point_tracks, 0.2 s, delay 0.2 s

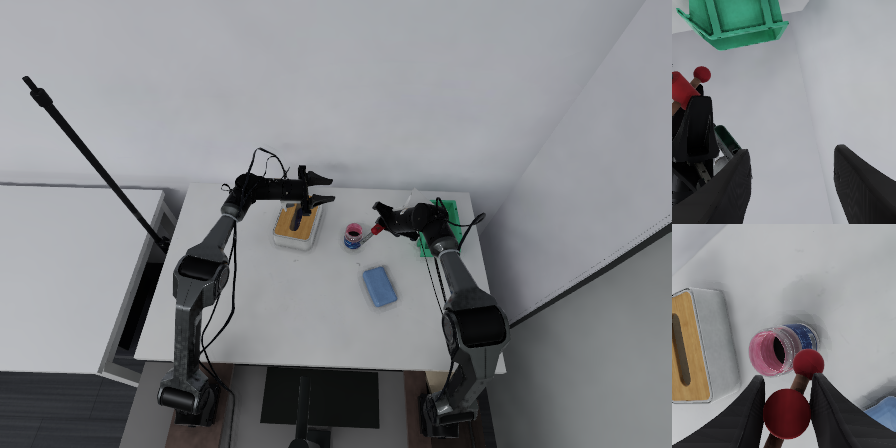R 131 -1 983, -34 6 94, 76 60 24, 23. L -21 -93 978, 95 -1 32, -14 -92 37, 45. Camera 1006, 2 -53 -85
0: (406.0, 220.7, 0.870)
1: (377.6, 218.7, 0.977)
2: (388.9, 228.2, 0.988)
10: (285.1, 189.5, 0.940)
11: (326.9, 179.9, 0.990)
12: (330.0, 200.9, 0.967)

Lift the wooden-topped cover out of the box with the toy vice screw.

0: (434.5, 221.0, 0.848)
1: (402.4, 204.9, 0.943)
2: (404.8, 210.7, 0.953)
10: (313.0, 202.8, 0.940)
11: (355.0, 197.8, 0.988)
12: (355.7, 219.4, 0.963)
